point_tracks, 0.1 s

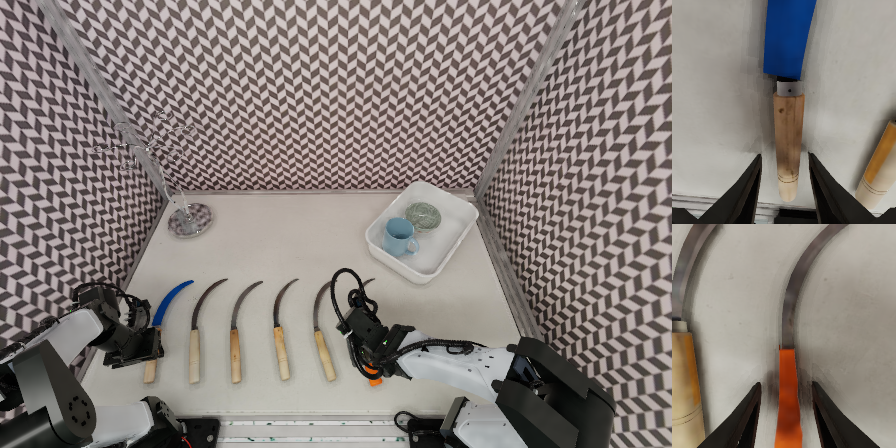R 70 303 756, -12 27 95, 96 -22 18, 49. L -467 329 740, 1 61 79, 98 -18 13, 49. Camera 798, -1 -63 -78
0: (374.6, 348.3, 0.641)
1: (350.4, 346.3, 0.749)
2: (375.7, 338.4, 0.762)
10: (121.7, 341.5, 0.645)
11: (164.1, 352.2, 0.744)
12: (135.1, 358.7, 0.736)

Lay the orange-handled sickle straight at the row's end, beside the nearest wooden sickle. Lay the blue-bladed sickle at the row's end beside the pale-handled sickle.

0: (376.5, 344.6, 0.619)
1: (351.7, 343.5, 0.727)
2: (378.2, 335.2, 0.739)
10: (114.0, 337.7, 0.621)
11: (159.3, 350.3, 0.719)
12: (129.0, 357.1, 0.711)
